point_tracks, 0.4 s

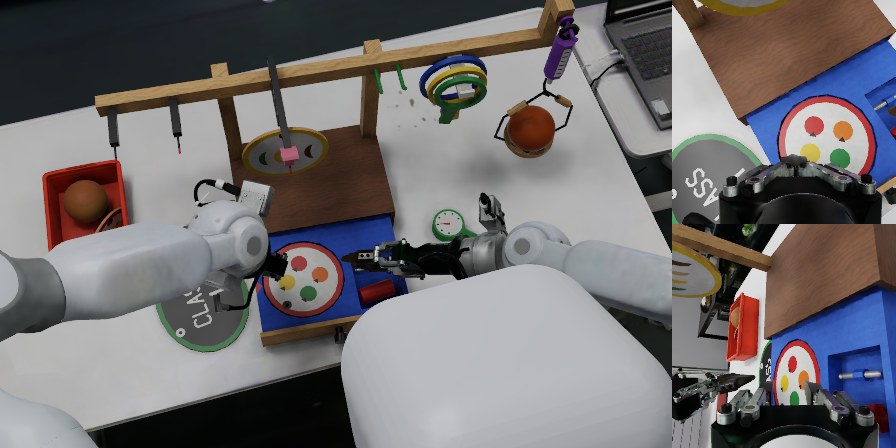R 27 59 1318, -88 5 48, 47 30 83, 33. L -106 71 1316, 10 18 98, 95 28 -15, 0. Camera 1314, 0 -44 -90
0: (423.3, 259.3, 1.260)
1: (345.0, 257.1, 1.296)
2: (360.4, 265.9, 1.340)
10: (253.8, 257.9, 1.199)
11: (274.8, 270.6, 1.315)
12: (262.9, 267.0, 1.318)

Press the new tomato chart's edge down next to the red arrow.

0: (423.3, 259.4, 1.260)
1: (344.9, 257.2, 1.295)
2: (360.5, 266.2, 1.340)
10: (259.6, 269.2, 1.223)
11: (277.6, 281.5, 1.339)
12: (265.7, 278.3, 1.342)
